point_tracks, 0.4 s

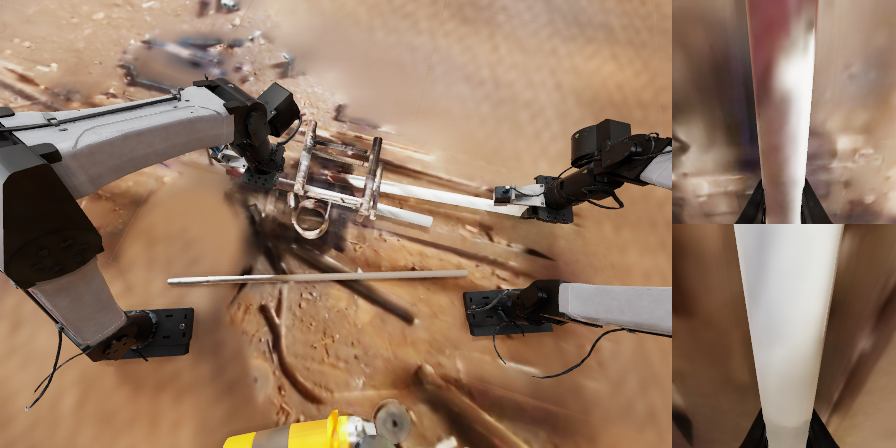R 472 -31 573, 7 27 96, 18 -95 26, 26. L -159 -108 572, -6 24 97, 25 -93 25, 24. Camera 554, 3 -24 -97
0: (568.2, 191.8, 0.458)
1: (525.4, 220.1, 0.567)
2: (524.9, 203.0, 0.579)
10: (259.6, 155.0, 0.456)
11: (275.1, 173.0, 0.577)
12: (269.4, 188.7, 0.566)

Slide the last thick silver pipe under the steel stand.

0: (537.6, 184.4, 0.454)
1: (500.7, 209.4, 0.566)
2: (501.2, 202.0, 0.571)
10: (262.1, 155.6, 0.457)
11: (275.4, 178.0, 0.575)
12: (273.0, 185.1, 0.570)
